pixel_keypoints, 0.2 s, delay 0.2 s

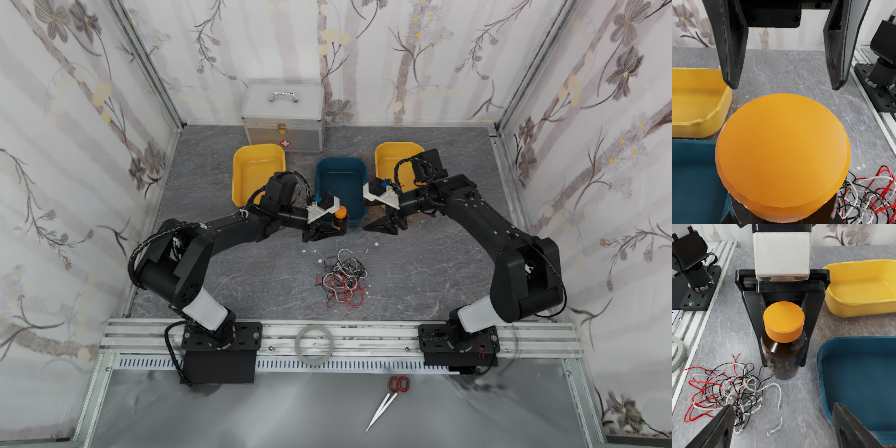R 80 -21 886, -85 26 45, 0 -87 50, 68. L 5 4 931, 92 19 33, 0 86 -51, 40. Camera 963, 0 -48 -88

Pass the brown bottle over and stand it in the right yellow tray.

R564466505519508509519467506 L458489498502507509502497487
